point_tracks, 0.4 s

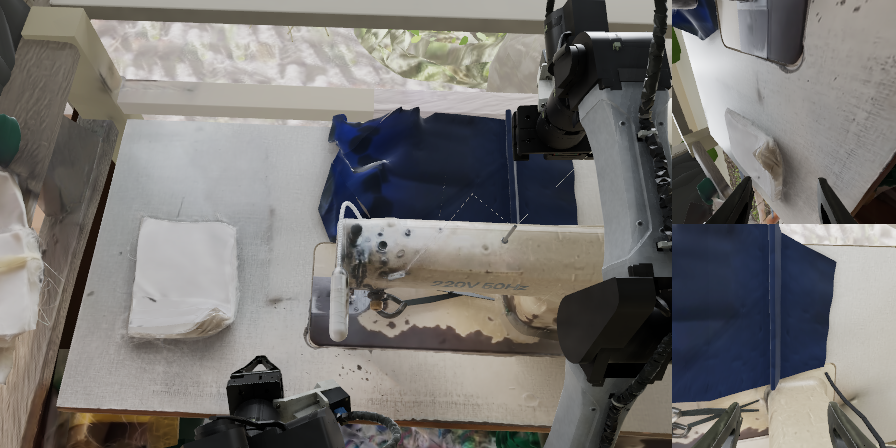R 294 -101 736, 17 22 96, 98 0 -17, 62. L -101 211 716, -7 -29 96, 6 96 29, 48. Camera 822, 0 -42 -91
0: (567.0, 117.0, 0.620)
1: (514.6, 153.0, 0.743)
2: (576.3, 151.8, 0.728)
10: (255.1, 437.1, 0.602)
11: (264.5, 399.1, 0.726)
12: (259.6, 356.1, 0.706)

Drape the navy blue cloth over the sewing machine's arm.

0: (539.3, 123.7, 0.677)
1: (499.9, 160.1, 0.799)
2: (557.6, 157.8, 0.780)
10: (254.0, 437.4, 0.602)
11: (263.3, 400.0, 0.727)
12: (258.5, 356.7, 0.707)
